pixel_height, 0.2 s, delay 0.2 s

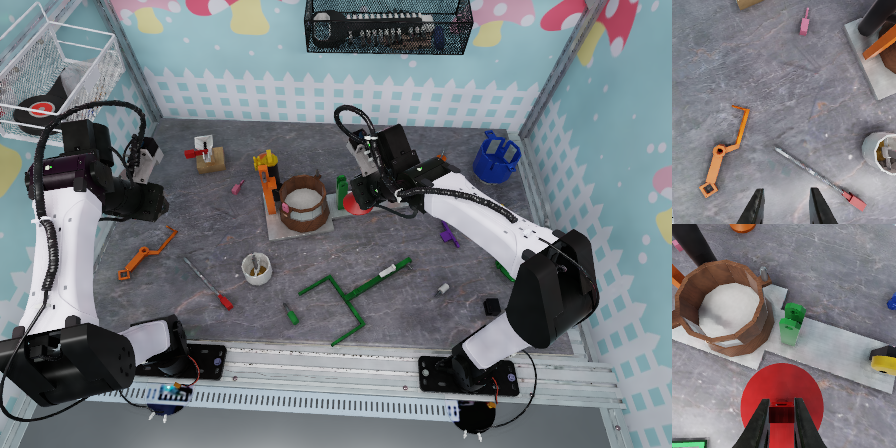R 61 654 534, -35 75 56, 86 1 52, 16. L -347 616 454, 10 87 48, 98 -1 -19, 27. Camera 845, 1 83 56, 100 -1 0

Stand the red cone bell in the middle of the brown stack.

R338179220506521502484 L157205229500500500501
